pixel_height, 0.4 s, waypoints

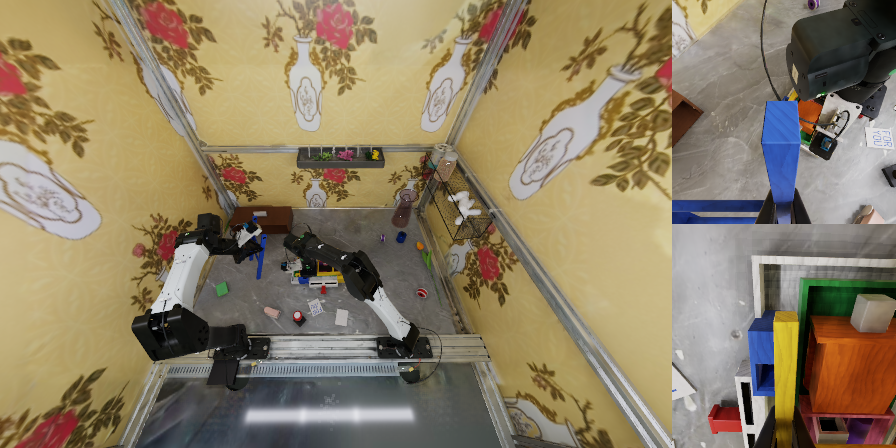R -120 830 416, 0 100 0, -4 0 100, 10. L -300 640 426, 63 67 39, 53 0 -85, 10. Camera 893, 0 76 65, 100 1 0

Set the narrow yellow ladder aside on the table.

R311272082503500503490 L259248253500500500490
